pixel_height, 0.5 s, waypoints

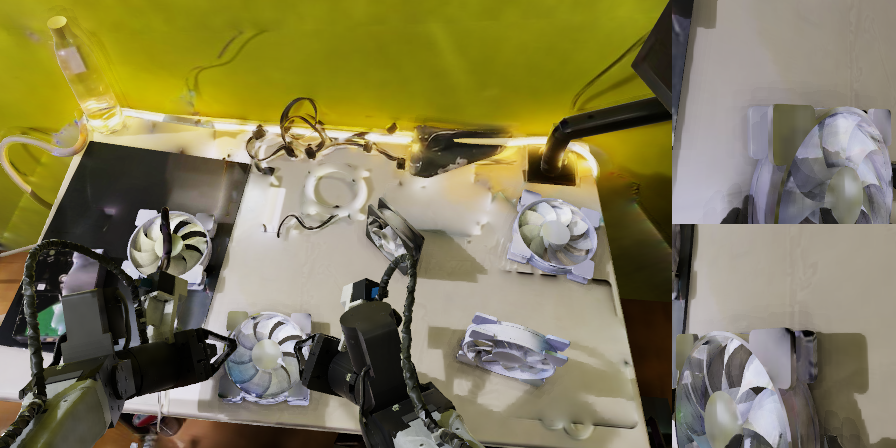R -32 719 235, -53 68 50, 78 63 -3, 38. L -159 720 240, 57 69 44, 78 -62 -3, 37. Camera 754, 0 85 52, 100 0 0

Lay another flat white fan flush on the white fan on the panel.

R305351036500500500499 L226350032500500501501
